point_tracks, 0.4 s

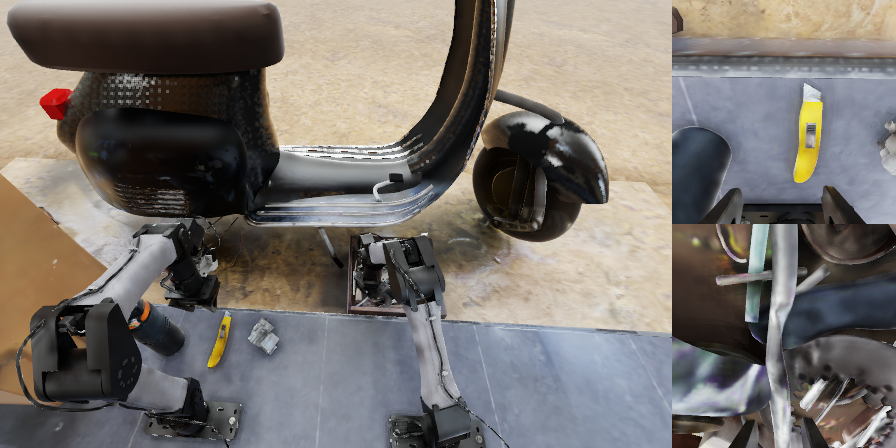R 114 242 1034, 0 66 75, 65 57 -50, 28. L -330 206 751, 1 73 68, 100 2 -4, 52. Camera 974, 0 -65 -76
0: (372.3, 276.1, 0.944)
1: (364.3, 290.0, 1.046)
2: (374.3, 299.7, 1.022)
10: (186.1, 277.3, 0.669)
11: (217.0, 307.3, 0.750)
12: (188.7, 306.3, 0.753)

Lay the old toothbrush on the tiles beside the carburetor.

0: (373.0, 276.6, 0.945)
1: (364.8, 290.3, 1.047)
2: (374.9, 299.9, 1.023)
10: (180.1, 273.6, 0.652)
11: (213.4, 301.9, 0.738)
12: (184.6, 300.4, 0.741)
